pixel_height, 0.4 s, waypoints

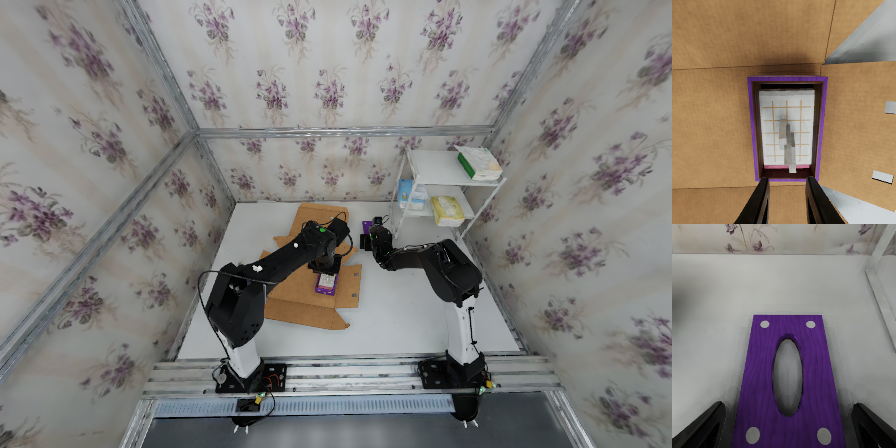R 172 768 572, -3 53 85, 100 1 3, 92. L -29 683 355, 3 99 14, 98 -1 -21, 26. Camera 788, 0 77 64, 100 -1 0

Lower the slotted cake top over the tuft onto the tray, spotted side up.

R373236018500501500495 L326268130506505493542
